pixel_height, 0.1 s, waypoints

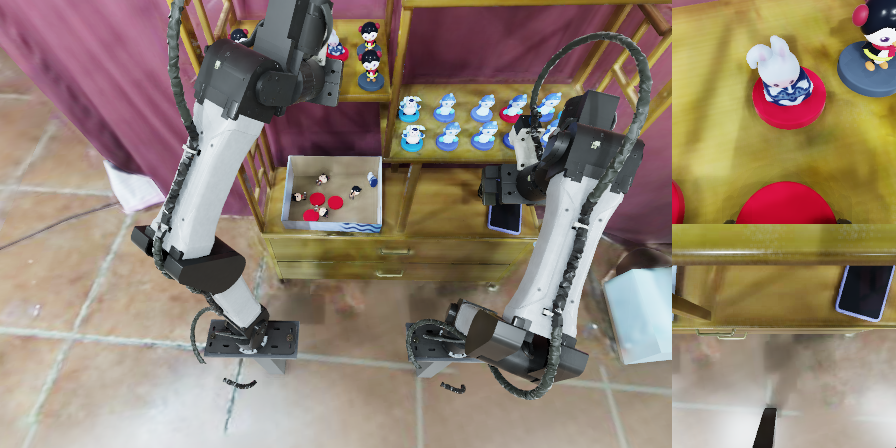R 304 523 386, 1 89 46, 100 0 -2, 93. L -32 373 522, 21 55 81, 96 2 -27, 44. Camera 839, -2 85 52, 100 2 0

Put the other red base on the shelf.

L324077464503502497498
